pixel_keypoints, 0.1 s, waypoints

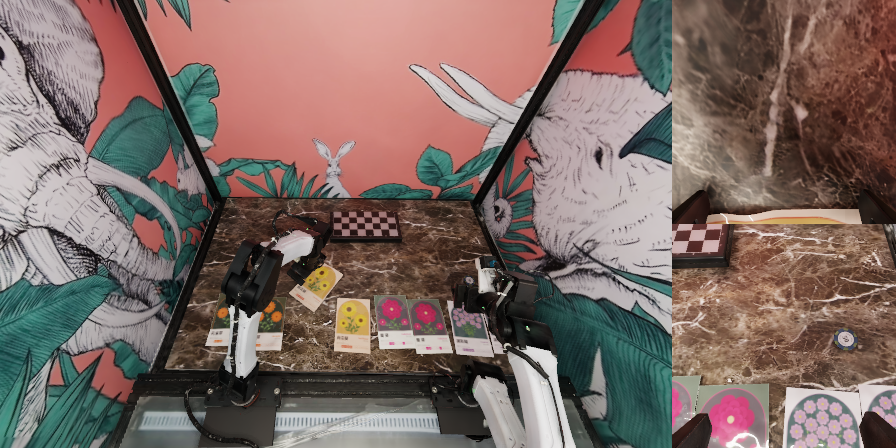R 379 182 773, -1 -14 99, 100 3 2, 89. L -110 170 986, -19 49 85, 60 -63 50, 89. Camera 883, 1 -64 -77

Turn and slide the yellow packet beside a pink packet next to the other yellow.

R658624500612595500653597500 L477559491482561494462599483
